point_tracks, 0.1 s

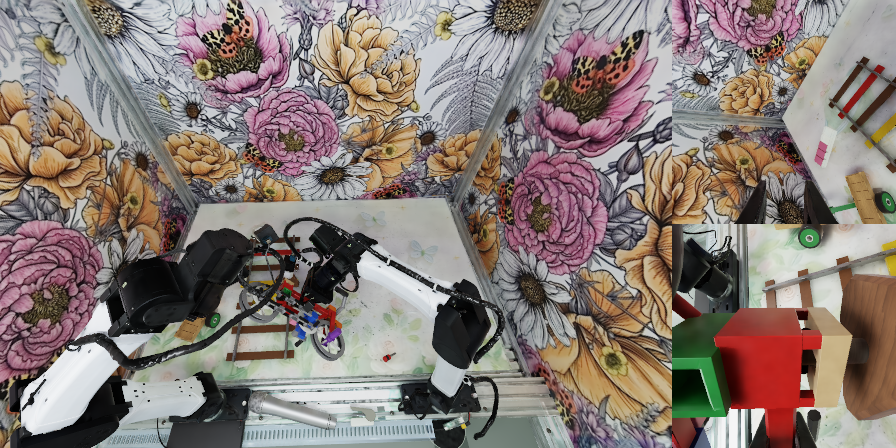R -87 201 725, -64 66 40, 4 -49 87, 14. L -223 38 572, -13 -36 92, 43 82 39, 24. Camera 885, 0 -63 -77
0: (331.7, 273.3, 0.676)
1: (302.3, 304.7, 0.710)
2: (304.2, 295.4, 0.739)
10: (213.2, 272.2, 0.462)
11: (235.3, 250.2, 0.581)
12: (223.0, 233.5, 0.564)

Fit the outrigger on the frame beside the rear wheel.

0: (336.8, 264.5, 0.670)
1: (301.0, 289.1, 0.705)
2: (300.8, 282.6, 0.720)
10: (211.5, 266.2, 0.515)
11: (229.2, 252.0, 0.635)
12: (212.7, 240.5, 0.620)
